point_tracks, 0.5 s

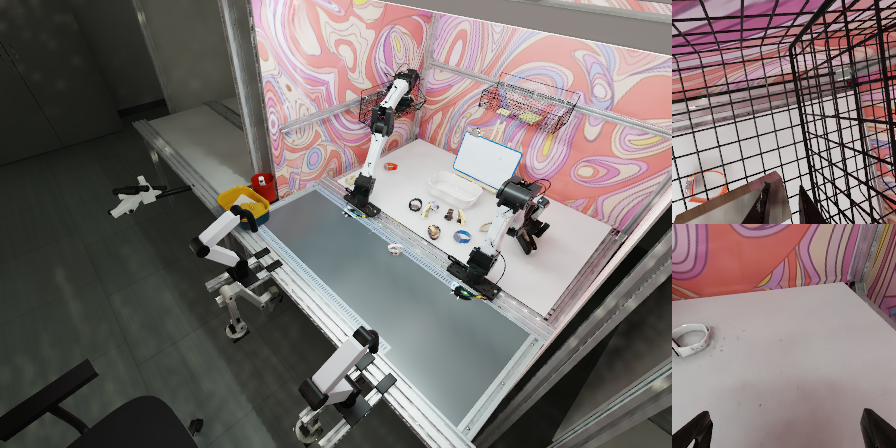R 853 -15 1416, 83 -8 55, 48 61 -63, 87. L 336 -593 1765, 1 26 97, 84 -52 13, 16. Camera 1037, 0 -74 -67
0: (522.9, 222.8, 1.350)
1: (527.2, 213.0, 1.450)
2: (549.1, 228.3, 1.382)
10: (403.9, 97.3, 1.649)
11: (402.6, 109.8, 1.767)
12: (396.9, 113.1, 1.762)

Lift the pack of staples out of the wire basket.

0: (522.9, 222.8, 1.350)
1: (527.3, 213.0, 1.450)
2: (549.1, 228.2, 1.382)
10: (402.8, 96.5, 1.641)
11: (403.5, 110.3, 1.755)
12: (398.9, 113.0, 1.754)
